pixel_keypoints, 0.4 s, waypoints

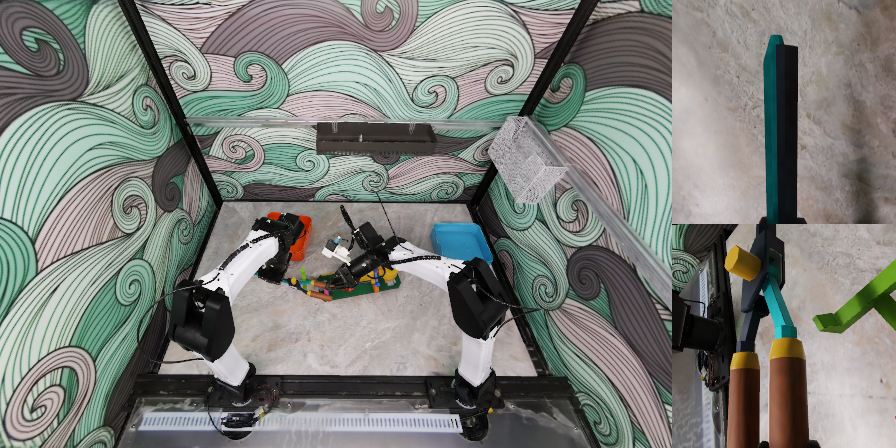R -18 185 821, -81 55 21, 20 -8 98, 17. L -190 162 836, -25 56 79, 26 -75 61, 12. Camera 887, 1 -65 -76

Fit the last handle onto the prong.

R527560499492595490495587508 L441552500440575495437584504
